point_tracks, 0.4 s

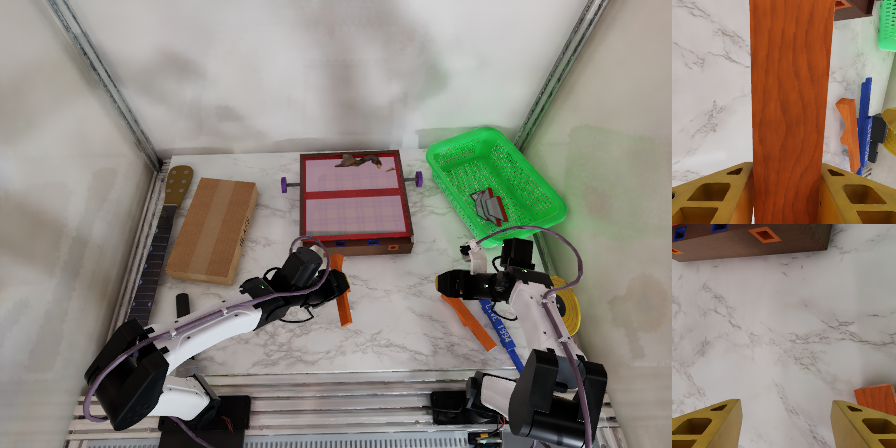R 265 142 940, -58 6 82, 82 7 57, 45. L 8 147 915, 63 5 78, 69 -49 -53, 26. Camera 986, -1 -52 -85
0: (490.8, 286.4, 0.842)
1: (437.0, 283.2, 0.921)
2: (454.7, 282.7, 0.958)
10: (304.2, 291.2, 0.821)
11: (346.5, 282.8, 0.902)
12: (332.8, 290.7, 0.927)

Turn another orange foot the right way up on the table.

0: (517.7, 305.2, 0.802)
1: (464.6, 303.3, 0.898)
2: (485.4, 297.5, 0.925)
10: (311.7, 292.3, 0.816)
11: (341.3, 291.1, 0.918)
12: (328.5, 295.5, 0.929)
